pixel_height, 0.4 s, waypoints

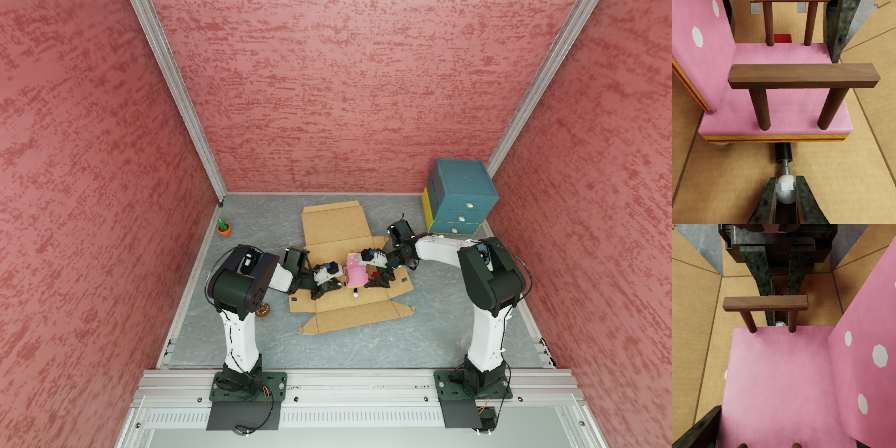R 112 816 451, -76 64 -12, -16 0 99, 78. L 18 853 430, 86 50 12, 14 -1 -99, 16. Camera 869, 1 77 64, 100 -2 0

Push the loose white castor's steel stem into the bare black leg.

R365275052500500500495 L338285016500500500485
